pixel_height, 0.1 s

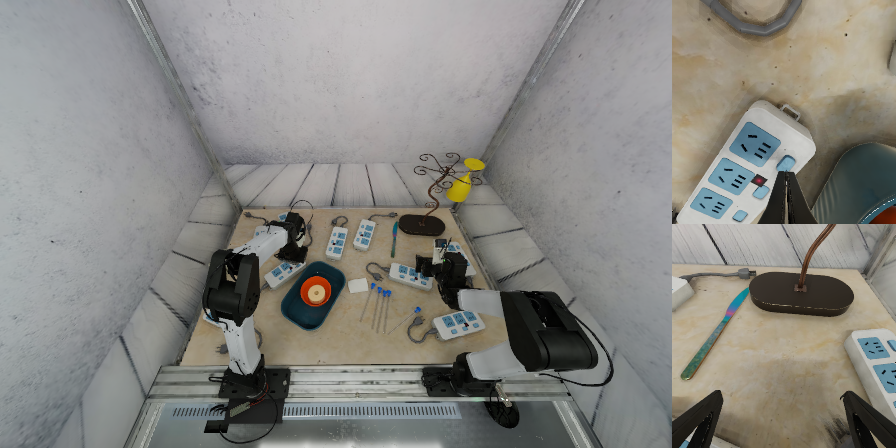R 373 724 453, 6 48 88, 100 -5 -4, 96. L -161 744 445, 5 99 14, 98 -2 -20, 0. Camera 801, 0 75 66, 100 0 0

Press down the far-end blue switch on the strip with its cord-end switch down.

R430257077 L297264041497500502500
